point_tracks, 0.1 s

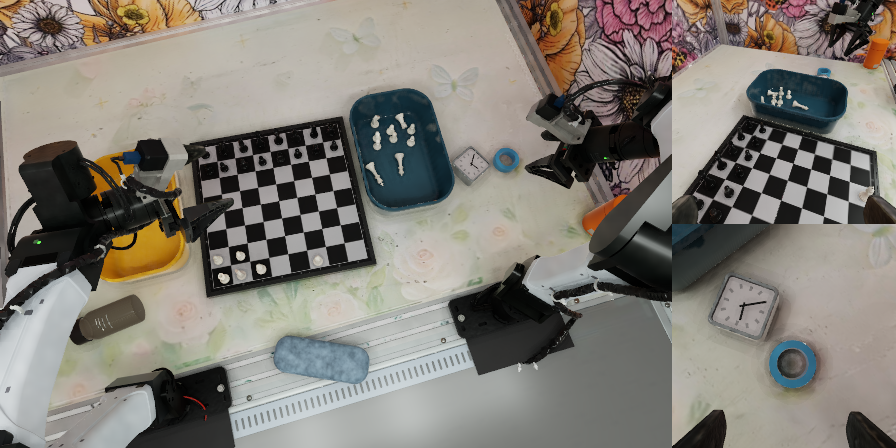R 365 -128 768, -48 -3 88, 50 -83 24, 71. L -180 -67 620, 83 -37 41, 51 82 -27, 91. Camera 792, 0 -29 -96
0: (610.1, 143.3, 0.663)
1: (530.5, 172.8, 0.757)
2: (550.1, 132.2, 0.779)
10: (125.3, 207.6, 0.570)
11: (228.1, 208.9, 0.605)
12: (195.2, 148.1, 0.635)

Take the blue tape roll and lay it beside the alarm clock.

0: (605.4, 144.5, 0.665)
1: (525.3, 174.1, 0.756)
2: (544.3, 133.6, 0.780)
10: (125.4, 207.7, 0.570)
11: (228.4, 209.4, 0.604)
12: (195.2, 147.9, 0.635)
